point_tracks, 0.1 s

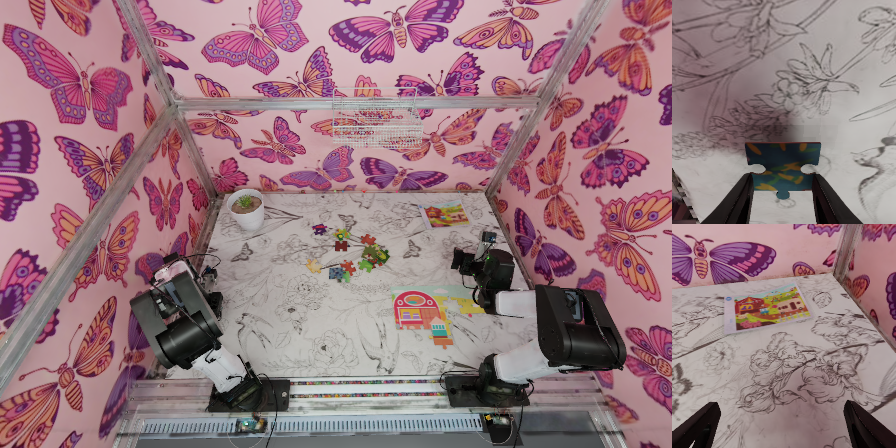R 435 92 940, 11 -43 89, 99 13 -6, 92. L -370 275 867, 2 65 76, 100 -4 1, 44. Camera 879, 0 -63 -77
0: (483.7, 274.4, 0.833)
1: (453.3, 250.3, 0.944)
2: (488.9, 254.9, 0.936)
10: (195.8, 297.9, 0.776)
11: (222.4, 316.0, 0.867)
12: (200.6, 317.0, 0.867)

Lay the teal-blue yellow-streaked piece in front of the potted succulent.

0: (483.7, 274.4, 0.833)
1: (453.3, 250.2, 0.944)
2: (488.9, 254.9, 0.936)
10: (195.0, 298.0, 0.784)
11: (220.2, 314.6, 0.878)
12: (200.1, 315.0, 0.878)
